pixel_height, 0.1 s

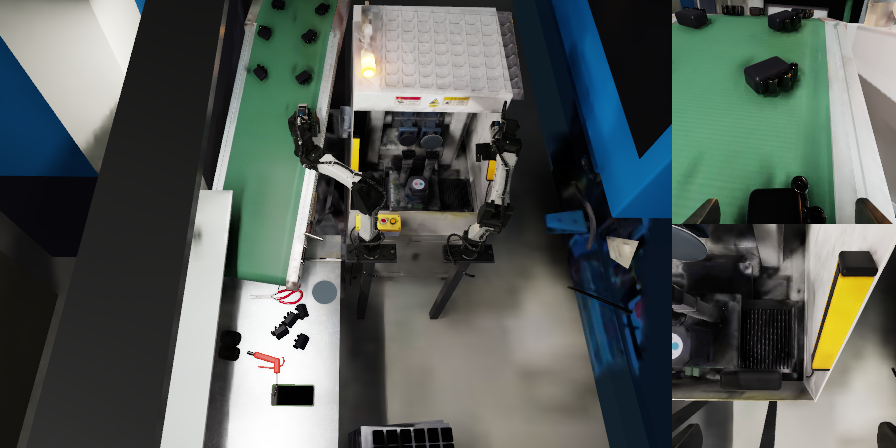R 613 1633 1183, 1 88 48, 100 -2 1, 94. L -99 1564 1318, 5 4 100, 100 -5 -4, 72. Camera 1954, 1 88 47, 100 -1 0

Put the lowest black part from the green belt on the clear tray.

L306116369497497498499
